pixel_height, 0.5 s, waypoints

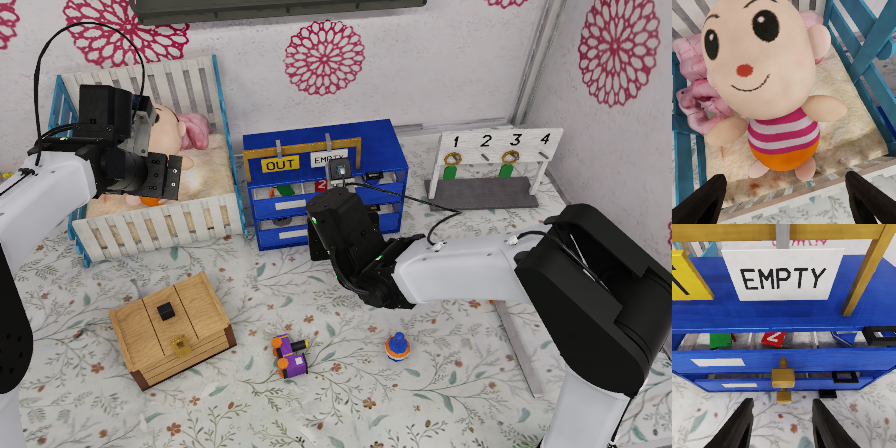R -2 612 551, -16 43 89, 99 1 17, 45. L -311 590 618, -8 73 68, 99 14 -4, 91. Camera 745, 0 76 66, 100 0 0

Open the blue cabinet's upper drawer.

R332207118499500499501 L145175155500500500501
